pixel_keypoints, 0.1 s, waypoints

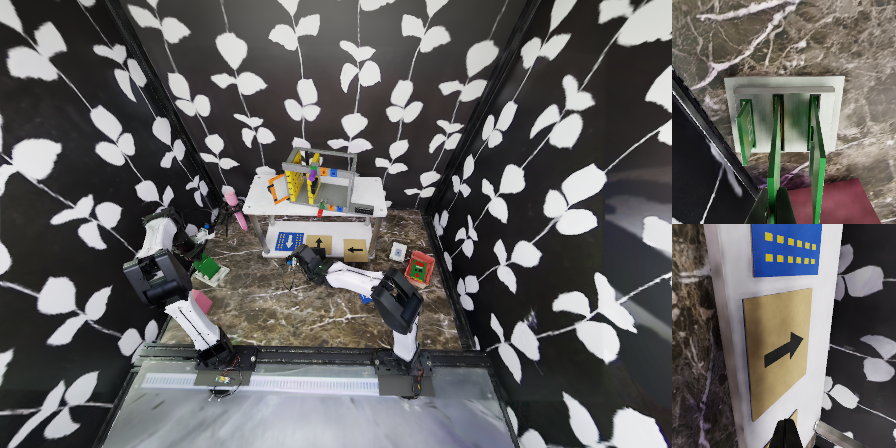R -76 120 913, -5 -23 97, 3 -97 -23, 0. L -554 138 895, -1 62 79, 91 34 -25, 3. Camera 908, 2 -64 -77

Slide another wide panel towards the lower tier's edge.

R480565510482550509482543510 L347526497365553499362550496
